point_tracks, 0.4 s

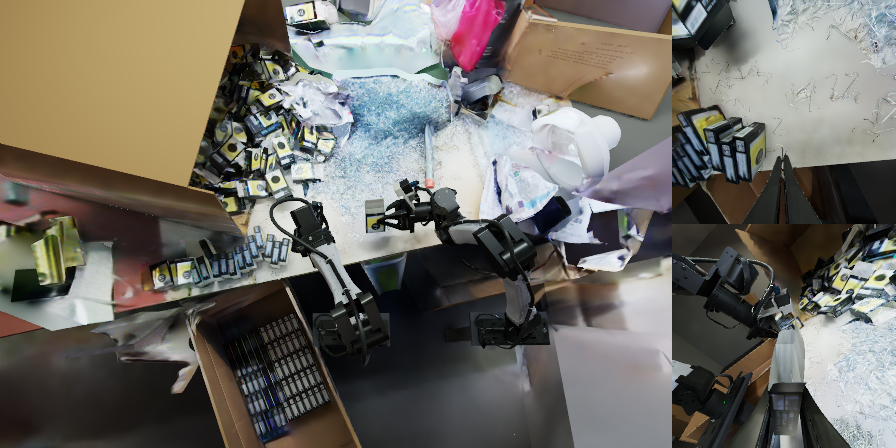R 127 -18 1373, -99 12 0, -8 -63 77, 22. L -86 54 1390, -19 4 98, 97 16 19, 1. Camera 1437, 0 -26 -97
0: (422.1, 212.6, 1.374)
1: (381.6, 222.5, 1.357)
2: (379.3, 213.3, 1.389)
10: (312.3, 242.8, 1.272)
11: (309.8, 243.4, 1.392)
12: (302.7, 242.2, 1.388)

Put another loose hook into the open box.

0: (422.1, 212.6, 1.374)
1: (381.6, 222.2, 1.357)
2: (379.4, 213.5, 1.388)
10: (339.6, 233.2, 1.221)
11: (337.9, 227.3, 1.341)
12: (330.8, 227.0, 1.338)
